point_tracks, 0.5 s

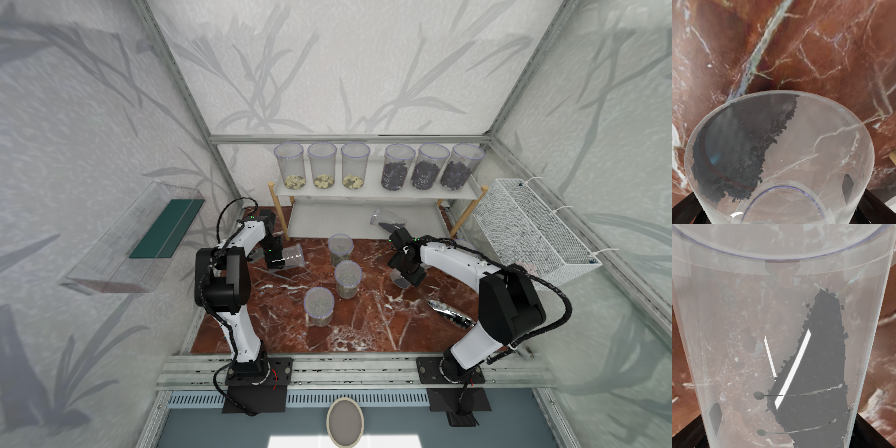R 270 200 804, 12 52 84, 70 55 -45, 85. L -235 144 847, 11 58 81, -25 -77 58, 85. Camera 802, 0 -64 -77
0: (409.3, 263.4, 0.703)
1: (392.9, 265.7, 0.828)
2: (415.3, 283.1, 0.781)
10: (269.4, 244.2, 0.750)
11: (279.0, 247.8, 0.878)
12: (281.3, 269.6, 0.817)

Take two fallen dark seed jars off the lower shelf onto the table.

0: (408.6, 263.5, 0.704)
1: (396.9, 269.1, 0.820)
2: (410.7, 279.6, 0.791)
10: (268.3, 245.0, 0.744)
11: (278.6, 253.6, 0.858)
12: (280.0, 266.7, 0.820)
